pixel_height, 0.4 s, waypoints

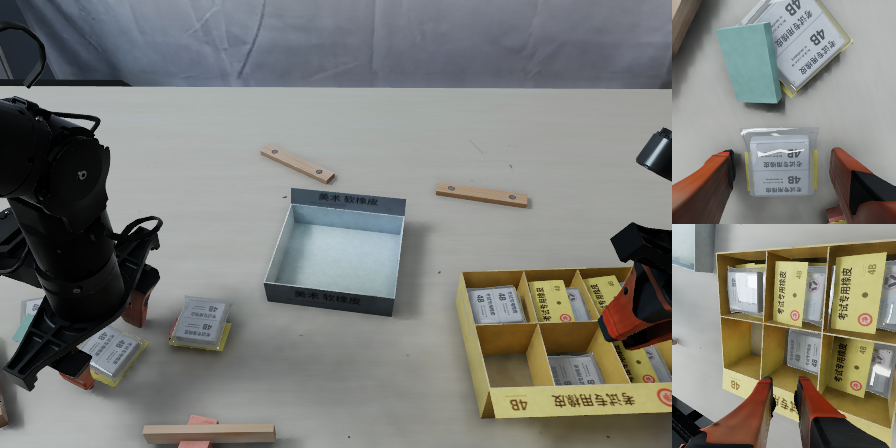R 224 383 270, -50 87 1, 87 50 3, 18. L -217 458 306, -10 99 4, 41 0 91, 66. Camera 476, -1 71 71, 100 1 0

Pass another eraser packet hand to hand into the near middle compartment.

R627325093500500500501 L106349013499499500499
